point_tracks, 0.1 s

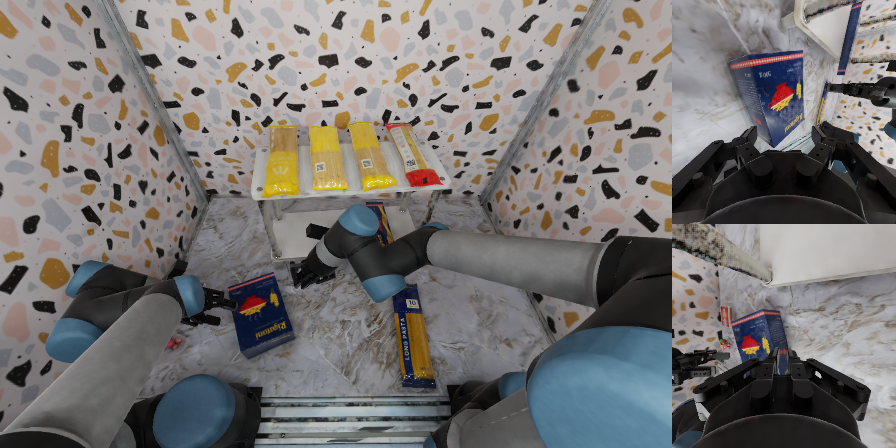R -93 160 732, -51 59 63, 85 23 47, 14. L -278 227 678, 74 42 52, 66 -58 -47, 85. Camera 794, 2 -64 -77
0: (322.6, 260.6, 0.656)
1: (295.9, 281.9, 0.724)
2: (307.3, 283.5, 0.740)
10: (175.5, 301.5, 0.615)
11: (235.8, 305.3, 0.653)
12: (216.2, 322.7, 0.703)

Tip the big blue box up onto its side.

0: (318.0, 269.5, 0.684)
1: (292.4, 289.6, 0.750)
2: (303.5, 291.0, 0.767)
10: (175.4, 301.3, 0.615)
11: (235.7, 305.1, 0.653)
12: (216.2, 322.6, 0.703)
